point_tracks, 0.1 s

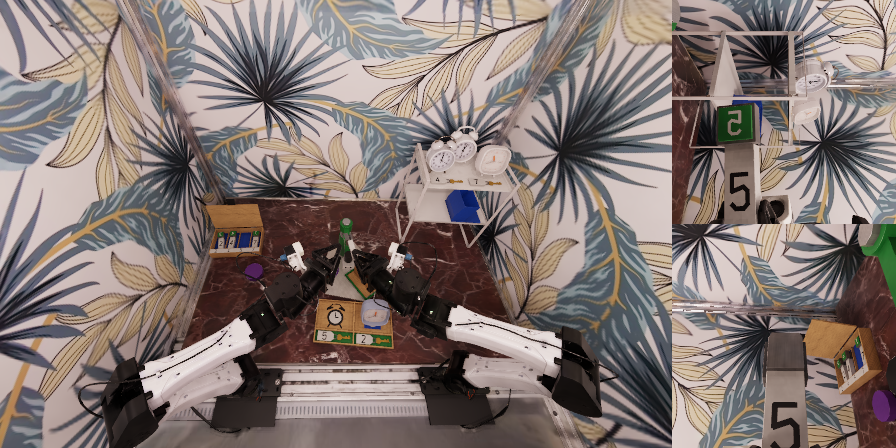R 57 89 695, -60 -56 56, 11 64 76, 20. L 1 80 666, 61 -61 51, 3 -62 -78, 56. Camera 887, 3 -62 -79
0: (388.1, 286.6, 0.627)
1: (356.4, 252.0, 0.680)
2: (357.1, 259.9, 0.710)
10: (306.1, 287.8, 0.605)
11: (336.9, 246.4, 0.636)
12: (336.1, 261.5, 0.695)

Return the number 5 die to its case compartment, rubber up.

0: (387.3, 283.4, 0.617)
1: (355.0, 248.1, 0.662)
2: (354.1, 253.2, 0.682)
10: (306.1, 287.8, 0.605)
11: (336.9, 246.3, 0.636)
12: (336.1, 261.6, 0.696)
